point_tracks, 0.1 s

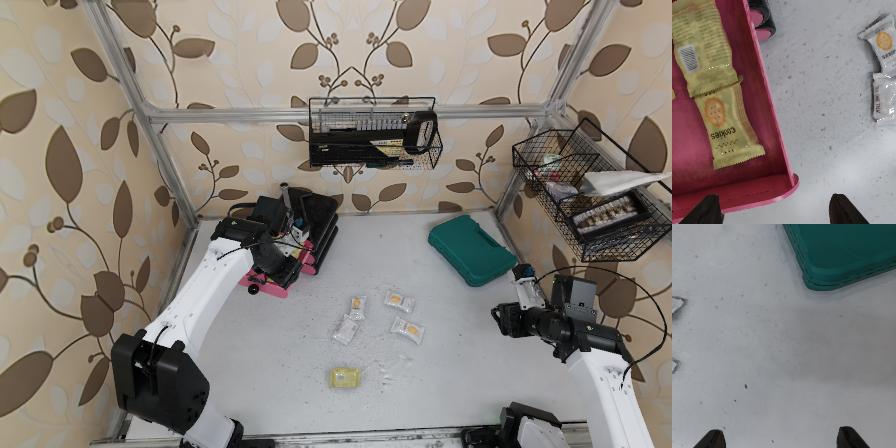R 403 205 758, -8 7 99, 99 -9 8, 55. L -124 113 779, 16 39 91, 81 48 -35, 55. Camera 870, 0 -69 -72
0: (545.0, 323.7, 0.638)
1: (492.9, 313.2, 0.755)
2: (523.4, 309.7, 0.761)
10: (266.9, 255.9, 0.670)
11: (296.5, 279.2, 0.766)
12: (272.9, 262.7, 0.792)

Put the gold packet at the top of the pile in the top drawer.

0: (544.9, 323.6, 0.638)
1: (492.7, 313.2, 0.755)
2: (523.3, 309.6, 0.761)
10: (276.2, 291.4, 0.638)
11: (304.6, 312.0, 0.735)
12: (285.7, 283.1, 0.765)
